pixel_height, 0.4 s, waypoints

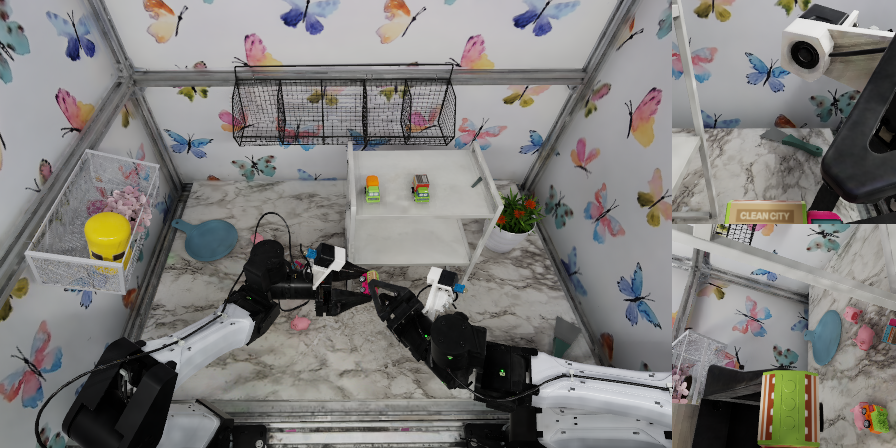R 83 595 325, -56 18 81, 37 93 5, 55. L 56 603 346, 100 2 -1, -1 0 -100, 46. Camera 872, 0 77 63, 100 -1 0

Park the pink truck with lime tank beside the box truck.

R375284274502501500501 L364285268500500500495
